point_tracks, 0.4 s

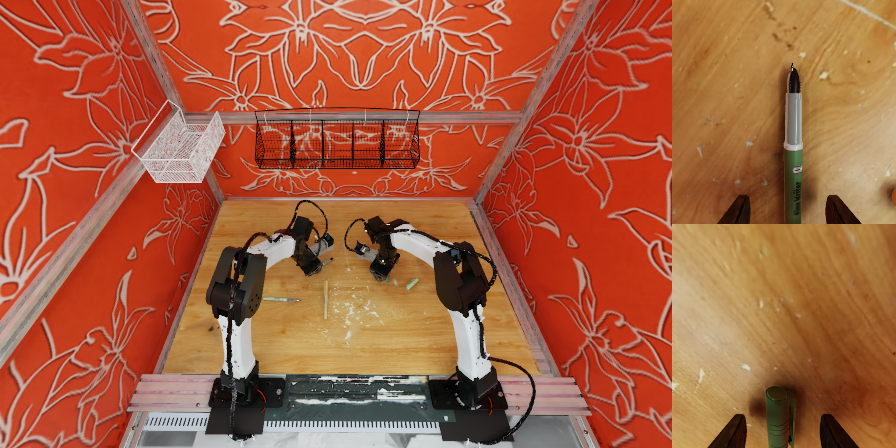R 165 179 974, 0 65 76, 56 -63 54, 46. L -78 153 991, 29 44 85, 59 62 -52, 46. Camera 880, -1 -64 -76
0: (386.6, 255.2, 0.883)
1: (377.6, 280.7, 0.957)
2: (386.1, 267.3, 0.992)
10: (301.4, 254.7, 0.889)
11: (319.6, 272.3, 0.974)
12: (309.7, 259.6, 1.008)

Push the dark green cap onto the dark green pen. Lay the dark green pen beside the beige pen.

0: (386.3, 256.6, 0.886)
1: (377.4, 282.0, 0.959)
2: (385.9, 268.6, 0.994)
10: (301.3, 257.3, 0.893)
11: (319.2, 275.0, 0.978)
12: (309.3, 262.3, 1.012)
